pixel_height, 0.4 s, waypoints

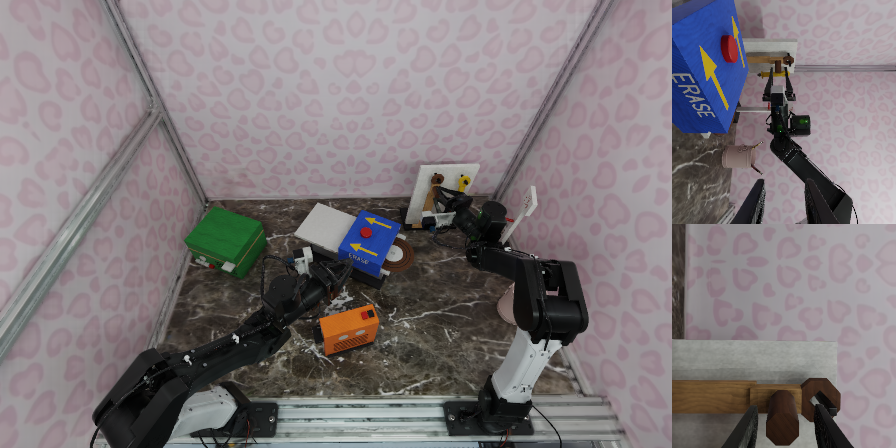R 310 661 656, -46 2 89, -1 -100 1, 40. L 30 640 395, 76 0 65, 0 -100 1, 29. Camera 887, 0 77 64, 100 0 0

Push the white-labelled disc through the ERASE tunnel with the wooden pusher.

R437193223499500501499 L348266247500500500501
